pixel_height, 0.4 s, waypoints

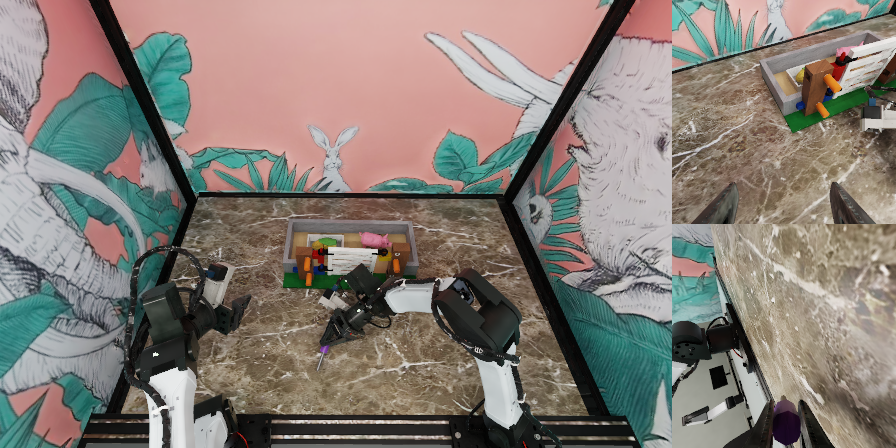R -21 848 305, -75 49 -43, 45 87 20, 19. L -227 689 359, 37 49 79, 90 0 -43, 64. Camera 884, 0 77 64, 100 -1 0

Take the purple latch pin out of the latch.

R327344033500499499481 L235294194500500500501
